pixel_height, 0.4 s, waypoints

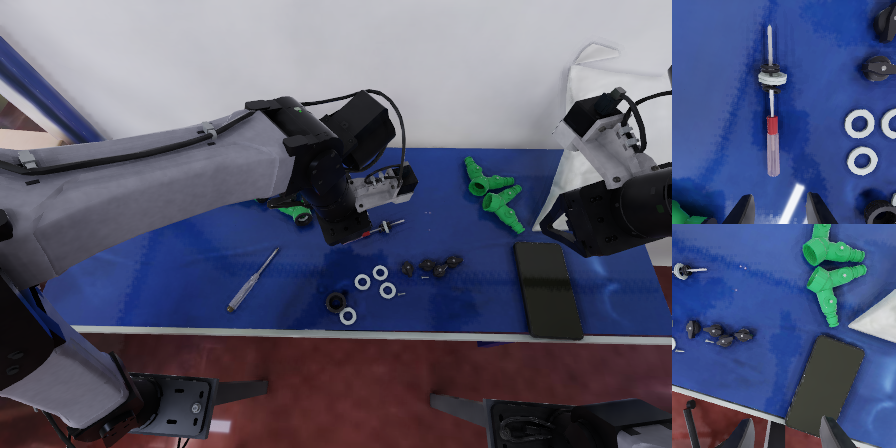R 262 350 167, -9 94 32, 96 0 29, 40. L 8 473 221, 24 97 6, 31 -1 -95, 32. Camera 549, -3 90 43, 100 4 0

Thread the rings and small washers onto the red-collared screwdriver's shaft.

R566220199500500500499 L351220091502500497501
